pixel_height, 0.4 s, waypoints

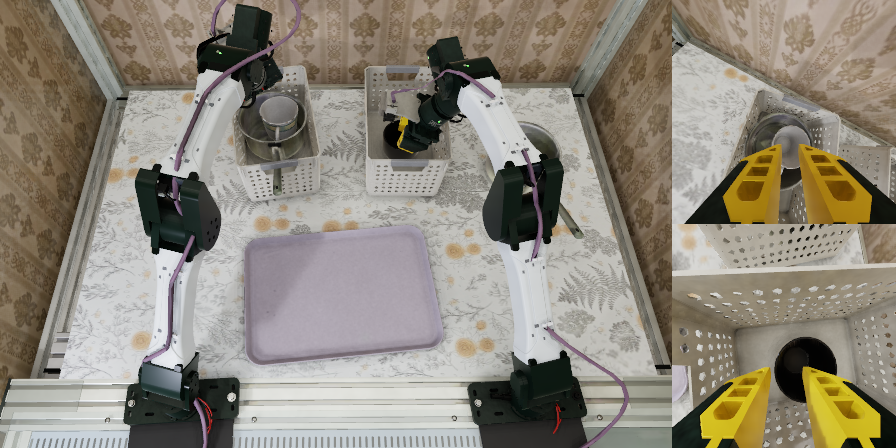R 138 846 677, -47 87 16, 12 -12 99, 32. L -166 748 744, -8 75 66, 87 -27 41, 17. Camera 956, 0 88 48, 100 0 0

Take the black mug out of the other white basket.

R402150070490500497499 L255078210500500500499
